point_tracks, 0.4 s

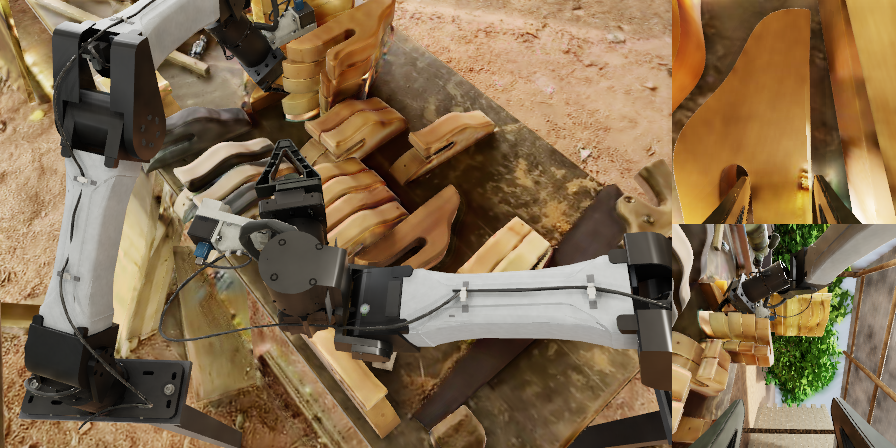R -55 -68 561, -14 -87 48, -4 -48 -88, 63. L -93 -258 861, 44 27 86, 52 71 -48, 47. Camera 657, -2 -47 -88
0: (299.9, 258.1, 0.504)
1: (292.9, 185.3, 0.597)
2: (284.0, 143.7, 0.525)
10: (244.1, 40.6, 0.758)
11: (293.2, 91.2, 0.845)
12: (275.8, 70.0, 0.877)

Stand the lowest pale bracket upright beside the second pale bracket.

0: (299.8, 258.1, 0.503)
1: (292.9, 185.3, 0.597)
2: (283.9, 143.5, 0.524)
10: (244.1, 40.6, 0.758)
11: (287.0, 83.6, 0.856)
12: (281.8, 77.3, 0.866)
